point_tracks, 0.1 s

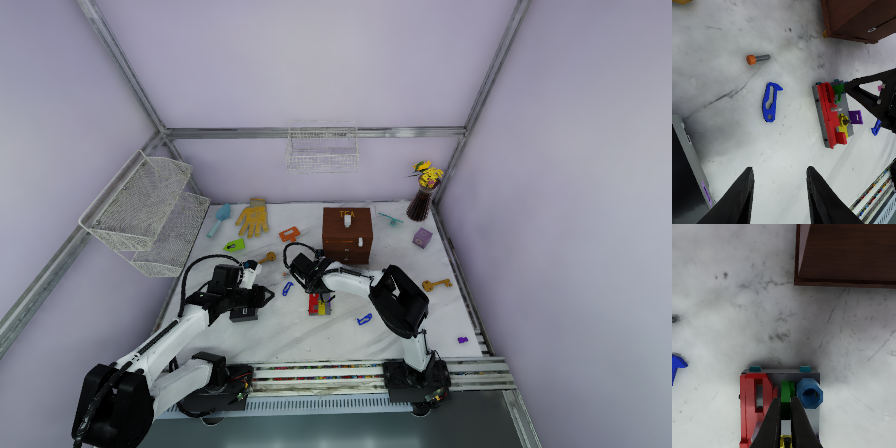R -56 223 915, -3 29 96, 100 -3 4, 6. L -237 244 843, 51 17 84, 86 -15 -49, 39. Camera 904, 0 -63 -78
0: (319.7, 282.1, 0.800)
1: (317.4, 284.2, 0.914)
2: (324.4, 283.9, 0.915)
10: (237.0, 297.9, 0.742)
11: (273.2, 295.1, 0.828)
12: (260.7, 295.2, 0.858)

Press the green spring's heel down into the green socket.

0: (321.2, 285.7, 0.811)
1: (320.5, 289.0, 0.924)
2: (326.0, 288.8, 0.925)
10: (237.0, 297.8, 0.742)
11: (273.3, 295.0, 0.828)
12: (260.6, 295.1, 0.858)
